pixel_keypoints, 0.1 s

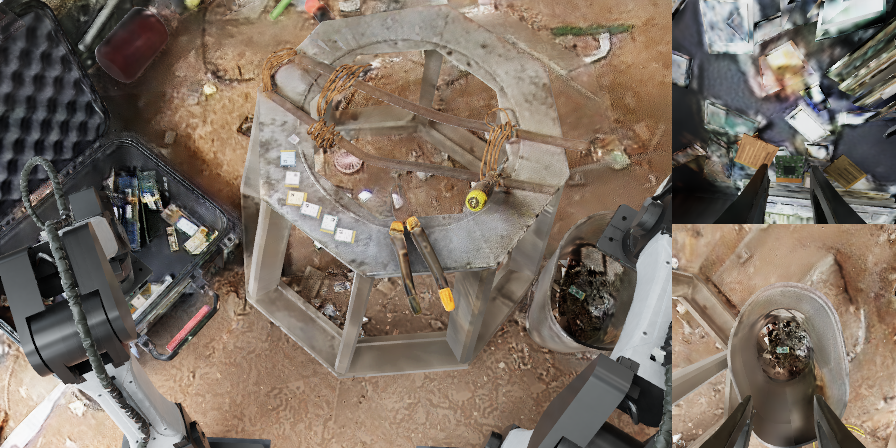R 405 34 917, 20 10 98, 83 51 -22, 45. L -353 126 1088, -19 46 87, 59 -65 47, 31. Camera 1096, 0 -39 -92

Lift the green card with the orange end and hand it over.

R814528500768518500814557499 L278573505296601503275630505
